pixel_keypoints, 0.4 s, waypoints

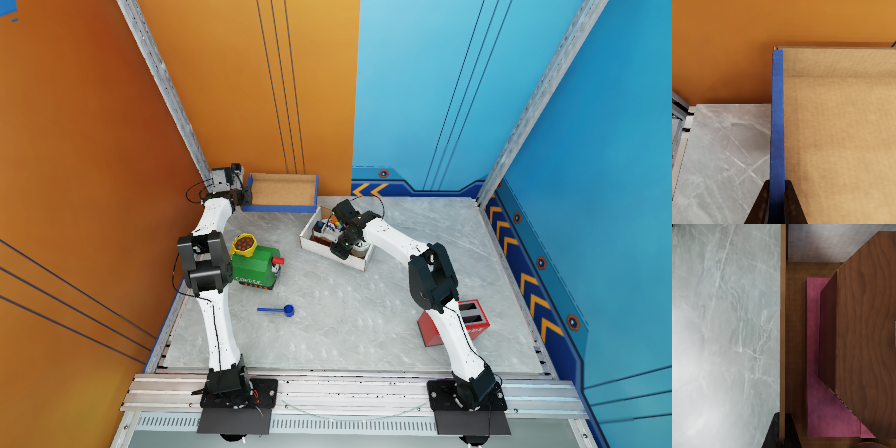R -6 97 986, -40 43 81, 40 -71 58, 2. L -349 -114 1057, 1 -19 98, 100 1 -1, 9. Camera 882, 0 -64 -77

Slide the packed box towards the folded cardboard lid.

R512521499496542501497539495 L398461502412457502408457502
